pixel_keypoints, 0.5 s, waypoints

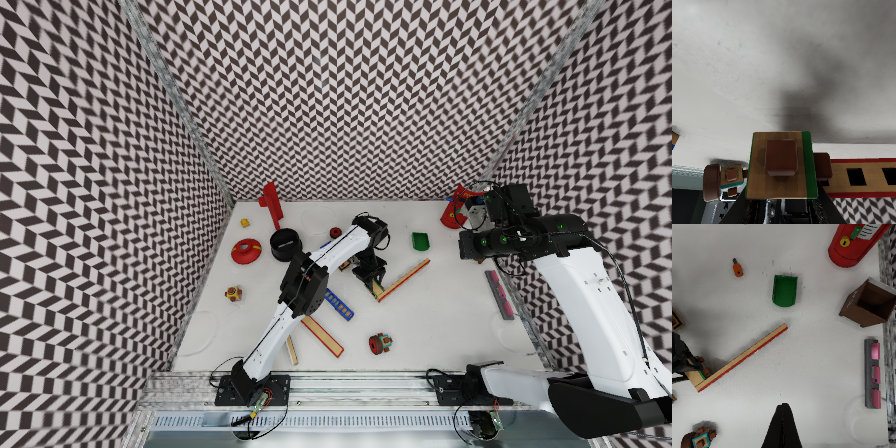R 341 60 610, -1 19 98, 100 -6 2, 0. L 130 211 785, 29 86 43, 81 -46 38, 32. Camera 797, -1 -63 -78

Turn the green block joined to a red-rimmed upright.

R658526500 L536547457541579483537584503
